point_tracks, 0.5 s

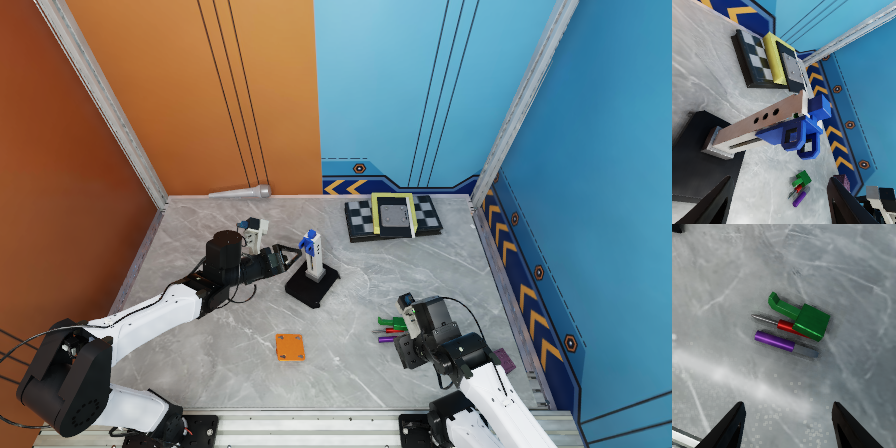R 175 281 796, -17 24 95, 93 -29 24, 61. L -115 81 840, 74 -19 65, 60 -27 -76, 67. Camera 896, 0 -64 -77
0: (432.1, 347.5, 0.682)
1: (394.7, 348.5, 0.787)
2: (424.3, 335.7, 0.806)
10: (246.5, 269.3, 0.762)
11: (299.0, 252.7, 0.807)
12: (281.8, 259.5, 0.873)

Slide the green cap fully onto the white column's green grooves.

0: (432.3, 349.8, 0.684)
1: (394.8, 351.0, 0.789)
2: (424.8, 338.0, 0.809)
10: (251.2, 263.5, 0.730)
11: (301.8, 255.1, 0.802)
12: (278.1, 250.7, 0.849)
